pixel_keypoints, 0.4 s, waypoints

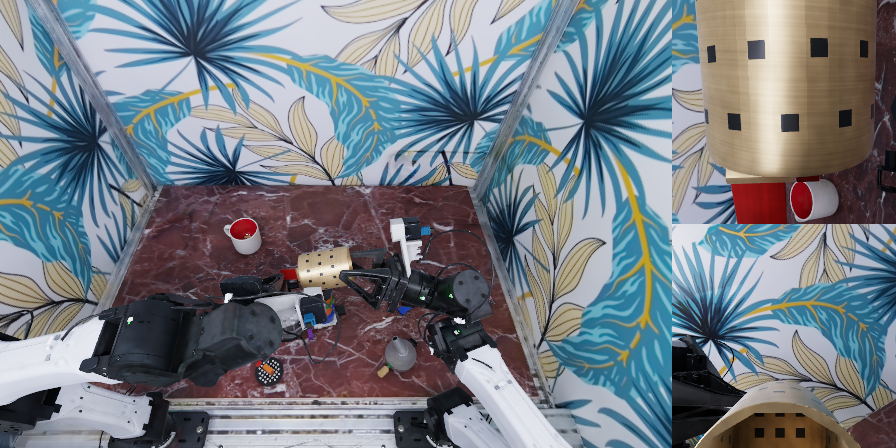R 19 72 570, -95 -30 -5, 5 -33 94, 65. L -93 94 554, 34 -37 87, 21 93 31, 9. Camera 883, 1 -62 -78

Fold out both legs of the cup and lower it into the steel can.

R579603471508579510515551485 L398655496444594494441577498
